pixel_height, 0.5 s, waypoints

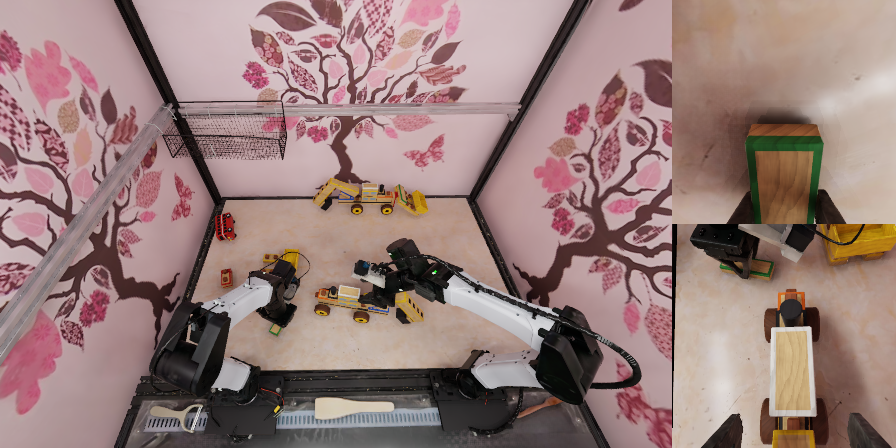R 80 725 347, -70 70 13, 18 0 98, 59. L -176 866 313, -1 100 0, 90 1 -43, 31. Camera 887, 0 77 63, 100 0 0

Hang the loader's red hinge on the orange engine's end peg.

R364290162500500500501 L279297095503494499487
